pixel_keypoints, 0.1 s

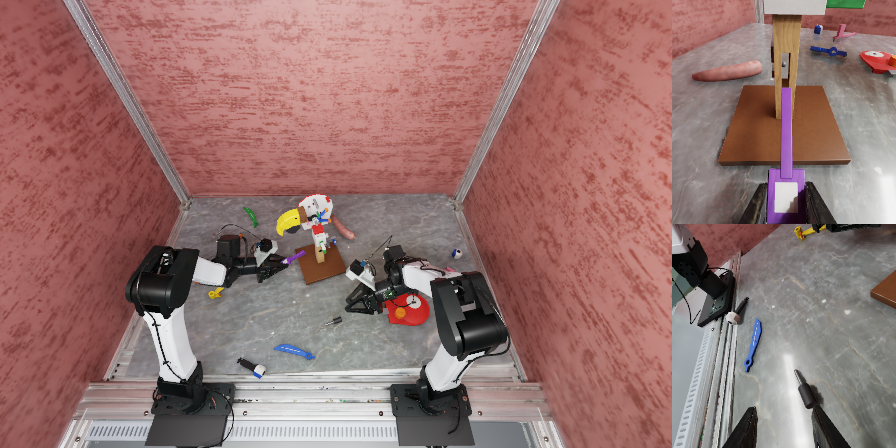R 40 233 834, -87 42 25, 11 -34 93, 33. L -176 130 966, 89 -2 45, 32 72 -61, 23. Camera 889, 0 -64 -77

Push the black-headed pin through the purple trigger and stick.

R551596506515632505515610511 L411562500448562507448554493
